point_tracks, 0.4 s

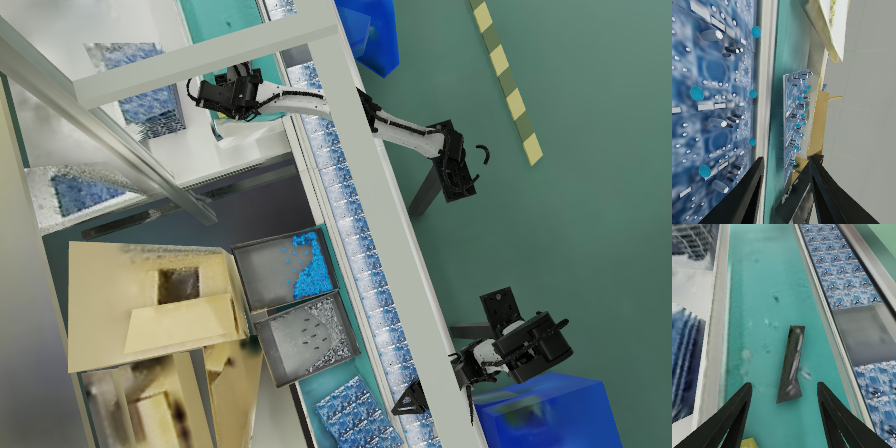R -243 -380 1712, -11 -60 79, 99 -16 1, 67. L 151 439 1612, -76 57 30, -32 7 -95, 46. Camera 1706, 0 -16 -99
0: (240.0, 95.6, 1.617)
1: (223.4, 77.1, 1.711)
2: (257.2, 71.9, 1.712)
10: (439.9, 382.2, 1.576)
11: (396.0, 411.9, 1.580)
12: (402.4, 403.0, 1.643)

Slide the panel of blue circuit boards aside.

0: (243.6, 96.4, 1.657)
1: (229.1, 76.5, 1.752)
2: (261.9, 72.5, 1.750)
10: (431.3, 387.4, 1.573)
11: (387.3, 417.2, 1.577)
12: (394.0, 408.1, 1.640)
